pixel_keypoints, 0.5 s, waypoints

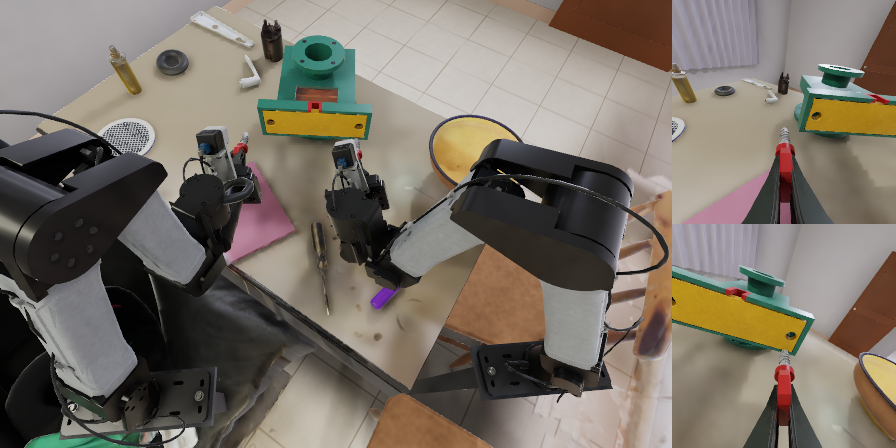R 39 -108 648, 3 -81 58, 96 -14 -24, 10. L -179 -125 637, 5 -81 58, 100 0 -8, 10. Camera 605, 4 -46 -89

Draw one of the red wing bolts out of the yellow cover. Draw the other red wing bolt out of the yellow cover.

R521484509513416516524414525 L340442506381382514372377514
